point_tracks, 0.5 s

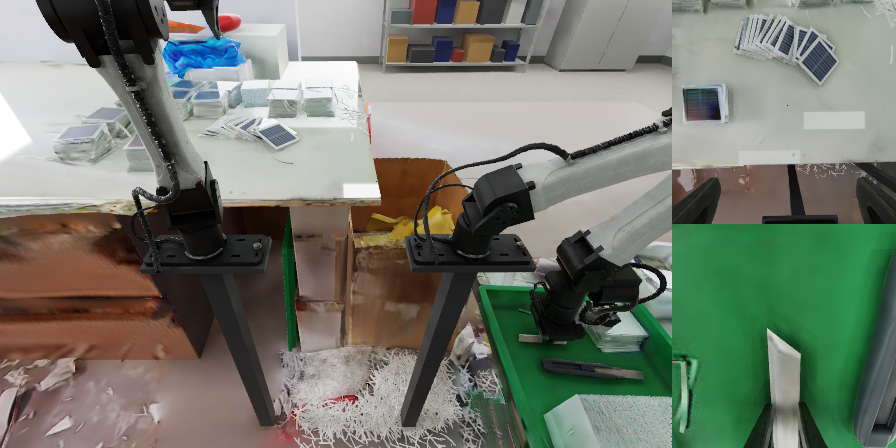R 465 250 724, 14 76 63, -7 64 -76, 18. L -269 -353 602, 2 39 92, 100 -2 -2, 94. Camera 1205, 0 -77 -64
0: (561.7, 303.7, 0.648)
1: (542.0, 329.2, 0.738)
2: (549.1, 344.6, 0.709)
10: (155.8, -41.7, 0.492)
11: (221.1, 31.8, 0.601)
12: (159.9, 33.5, 0.603)

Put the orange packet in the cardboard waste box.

0: (561.9, 303.9, 0.648)
1: (540.8, 326.2, 0.744)
2: (551.0, 348.6, 0.702)
10: (155.8, -41.7, 0.491)
11: (221.1, 31.8, 0.601)
12: (159.9, 33.5, 0.603)
